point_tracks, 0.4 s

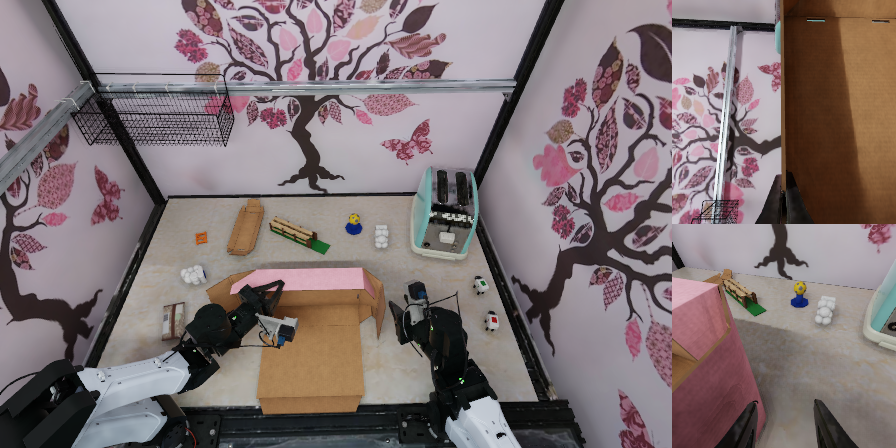R 157 194 814, -36 -43 83, 93 -28 26, 41. L -133 147 789, 63 -56 54, 0 70 72, 3. Camera 879, 0 -65 -76
0: (429.1, 337.9, 0.714)
1: (389.0, 307.3, 0.806)
2: (410.9, 298.8, 0.822)
10: (240.3, 322.1, 0.724)
11: (280.6, 288.6, 0.797)
12: (279.5, 283.3, 0.781)

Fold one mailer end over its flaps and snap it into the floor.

0: (421.2, 319.3, 0.746)
1: (382.9, 292.2, 0.836)
2: (404.3, 284.0, 0.853)
10: (241.5, 326.1, 0.734)
11: (281.8, 295.7, 0.812)
12: (281.4, 290.7, 0.799)
